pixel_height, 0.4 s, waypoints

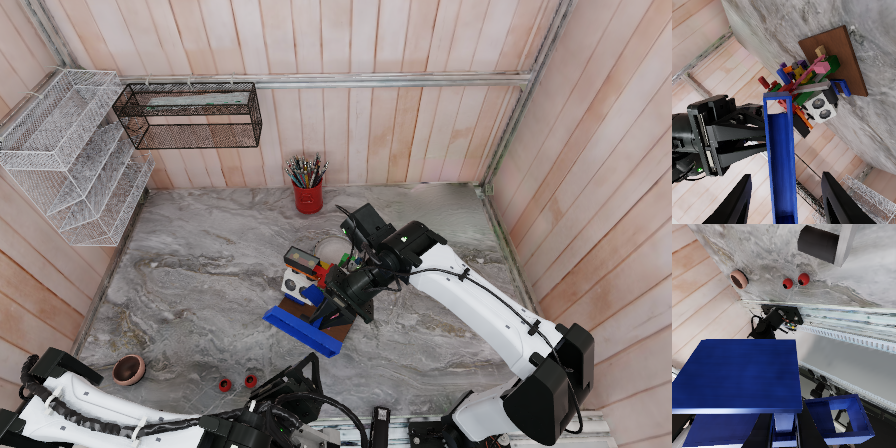R -35 610 276, -72 64 -29, 69 60 -41, 13. L -60 590 185, 26 47 84, -72 67 -15, 50. Camera 858, 0 77 63, 100 1 0

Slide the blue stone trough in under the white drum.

R297318273483503508487 L301368268501501502499
